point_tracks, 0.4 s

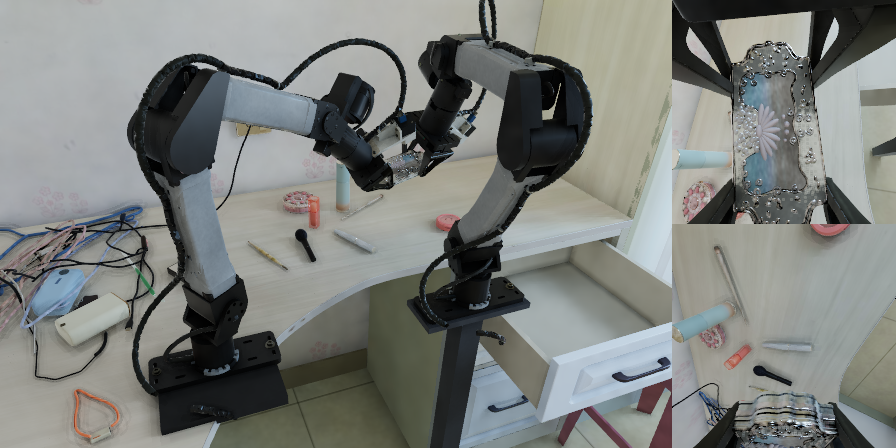R 159 -125 1015, -27 67 69, 51 71 -49, 57. L 88 -98 988, 52 28 80, 40 75 -53, 57. Camera 605, 0 -86 -50
0: (440.3, 112.6, 0.932)
1: (404.4, 149.4, 1.034)
2: (426.8, 174.5, 0.996)
10: (350.4, 149.0, 0.891)
11: (390.3, 187.9, 0.967)
12: (372.5, 160.3, 1.008)

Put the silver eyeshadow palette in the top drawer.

0: (439.8, 113.0, 0.933)
1: (405.8, 152.1, 1.032)
2: (424.7, 173.0, 1.000)
10: (350.3, 149.4, 0.891)
11: (389.2, 186.9, 0.970)
12: (373.1, 162.4, 1.006)
